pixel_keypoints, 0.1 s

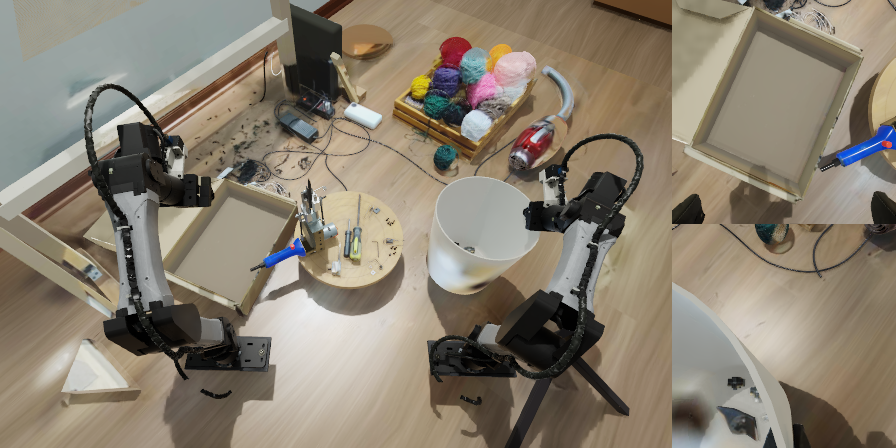R 470 -28 860, -6 -15 99, 100 5 6, 8. L -328 -62 793, 2 5 100, 100 -4 -2, 93. Camera 1076, -1 -51 -86

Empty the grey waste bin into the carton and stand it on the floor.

R729465414686455424694455425 L310445519364449516316468515
